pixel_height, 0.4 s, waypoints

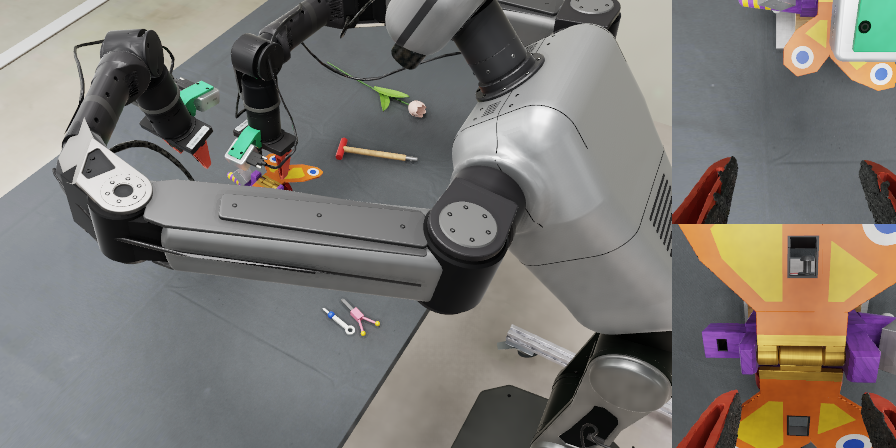R -121 817 887, 0 100 -5, -82 3 57, 53. L -237 707 792, 13 96 24, 82 3 -57, 53. Camera 983, 0 74 67, 100 0 0

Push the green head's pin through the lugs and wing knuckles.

R271156190501501500501 L191156276500500500501
